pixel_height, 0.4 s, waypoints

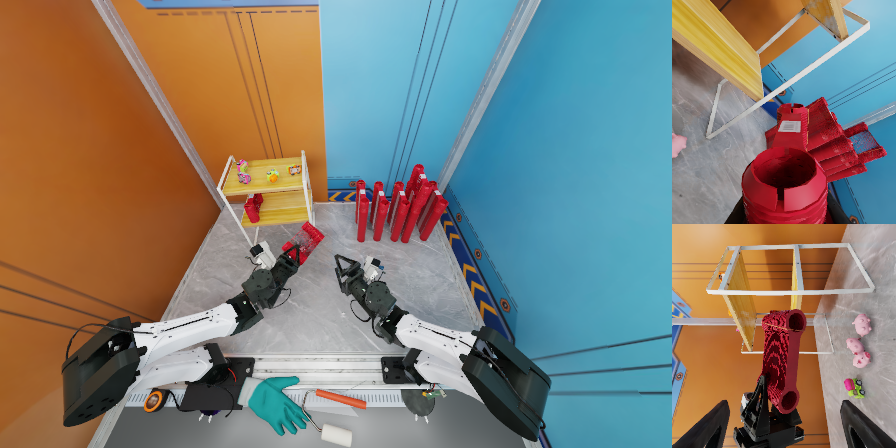R 5 597 324, -60 2 80, 1 100 -2, 78. L -144 579 369, 30 8 95, 56 -82 -11, 36. Camera 794, 0 77 64, 100 0 0

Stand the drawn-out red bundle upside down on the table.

R339266192501501499500 L311255197476532438464
